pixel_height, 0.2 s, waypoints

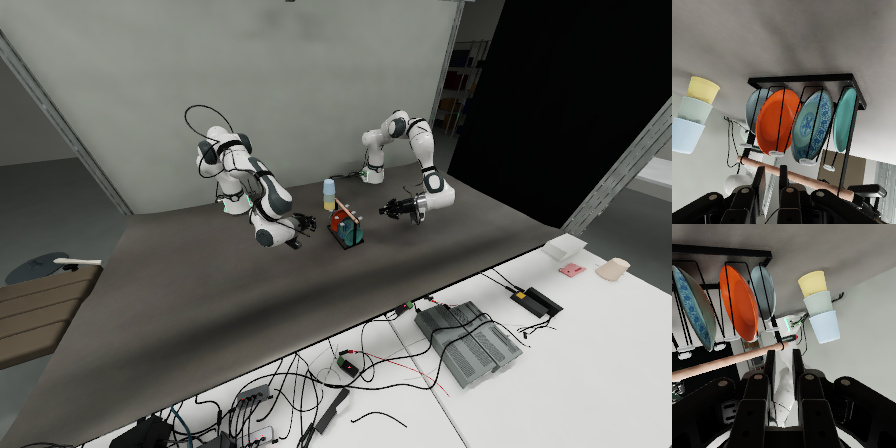R -122 637 850, 38 39 84, -82 -28 50, 17. L 243 661 947, -92 36 16, -6 27 -96, 16. Camera 828, 0 62 78, 100 0 0

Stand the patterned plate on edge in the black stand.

R312219191 L385206189500500499501
